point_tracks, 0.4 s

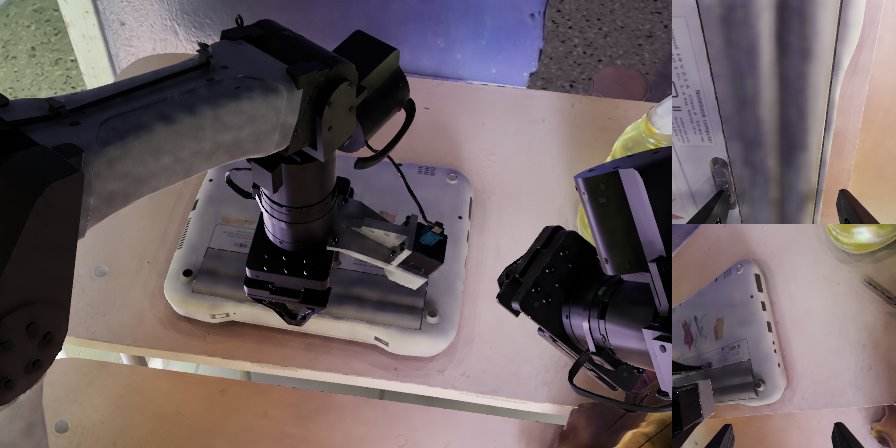R 156 58 682, -23 0 97, 78 61 18, 60. L -29 50 779, -1 58 81, -20 80 -57, 67. Camera 706, -1 -59 -80
0: (627.1, 316.4, 0.566)
1: (502.2, 269.0, 0.675)
2: (579.7, 331.3, 0.690)
10: (299.2, 197.9, 0.681)
11: (291.8, 324.9, 0.754)
12: (313.6, 241.3, 0.804)

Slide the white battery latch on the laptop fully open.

0: (627.1, 316.1, 0.565)
1: (502.4, 268.8, 0.675)
2: (579.5, 330.8, 0.690)
10: (319.3, 215.2, 0.703)
11: (305.0, 342.6, 0.769)
12: (325.1, 263.7, 0.823)
